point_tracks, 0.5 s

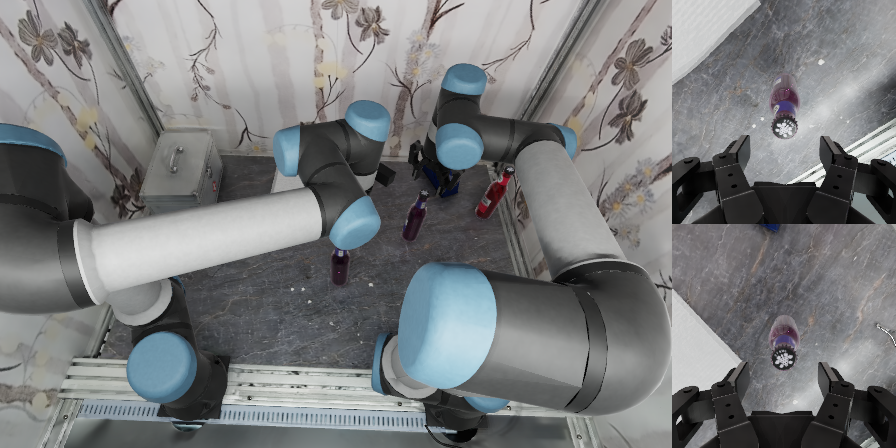R 229 -103 890, -2 55 83, 71 60 -38, 61. L 16 13 804, -13 65 75, 75 56 -35, 61. Camera 935, 2 -55 -83
0: (441.0, 147.3, 0.790)
1: (415.4, 173.8, 0.906)
2: (441.6, 191.8, 0.875)
10: (352.0, 191.4, 0.714)
11: (357.2, 240.3, 0.790)
12: (329.7, 219.8, 0.818)

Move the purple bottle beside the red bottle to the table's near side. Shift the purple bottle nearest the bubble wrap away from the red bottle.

0: (435.4, 163.3, 0.833)
1: (411.7, 186.6, 0.948)
2: (436.6, 204.3, 0.917)
10: (349.8, 208.3, 0.758)
11: (354.8, 253.2, 0.833)
12: (328.8, 233.4, 0.861)
